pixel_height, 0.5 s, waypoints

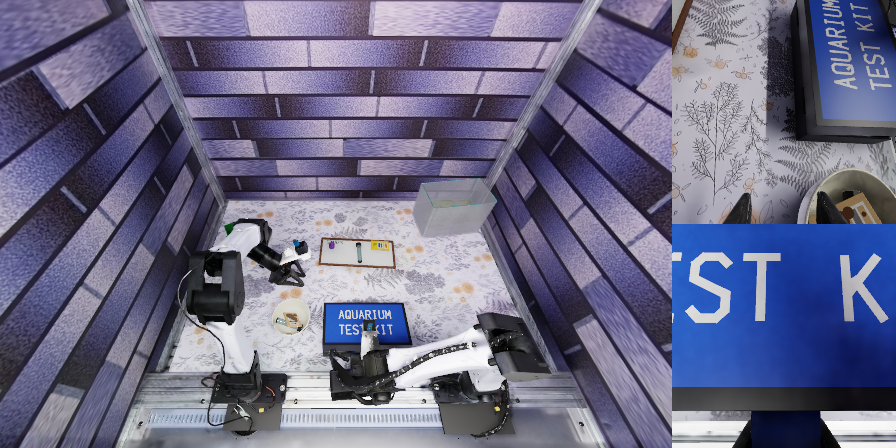R 89 820 200, 0 88 47, 100 -1 0, 32. L -109 761 418, 74 64 -21, -2 -29 -96, 39. Camera 886, 0 76 65, 100 0 0

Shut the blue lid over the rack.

R366361046507501500497 L301279125500500500501
